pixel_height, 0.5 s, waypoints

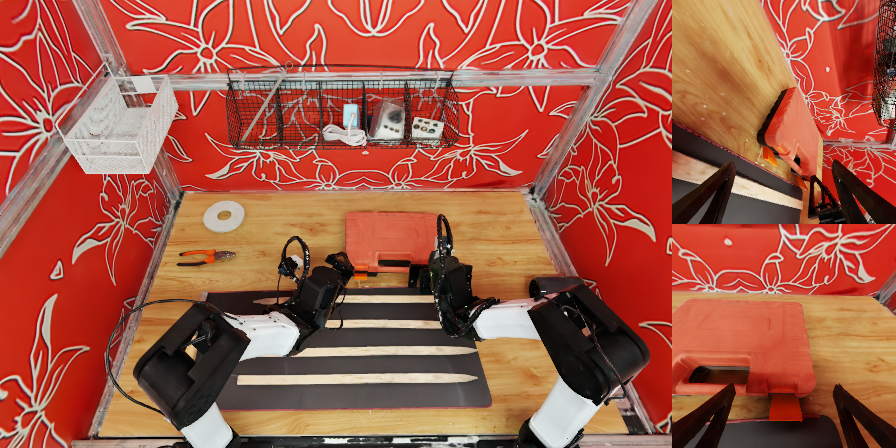R 240 796 537, 4 47 88, 100 -2 -4, 96. L -13 765 500, 22 43 88, 45 -84 29, 96. Camera 875, -1 76 65, 100 1 0

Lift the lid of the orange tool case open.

R434261083502501502500 L339266118503496490500
